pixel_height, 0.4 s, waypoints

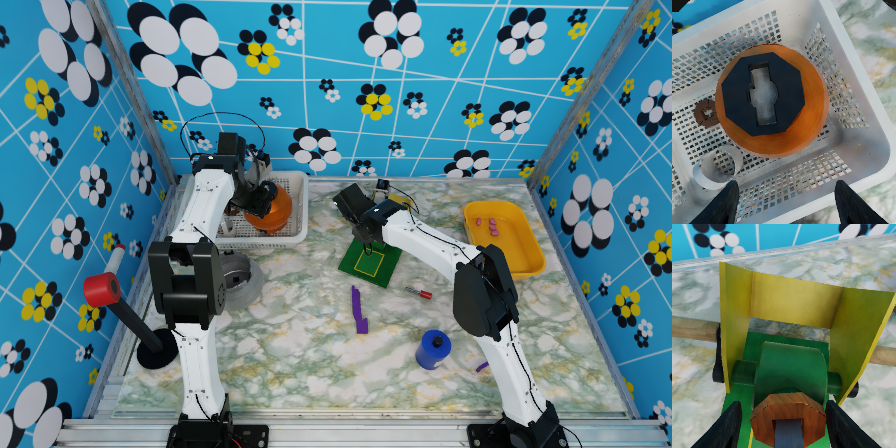R 131 768 618, 28 70 66, 95 -9 -31, 61. L -190 721 636, 15 89 42, 92 3 -39, 71. Camera 876, 2 78 62, 100 -2 0

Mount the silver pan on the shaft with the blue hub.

R377225152498497499501 L241236173483553520472
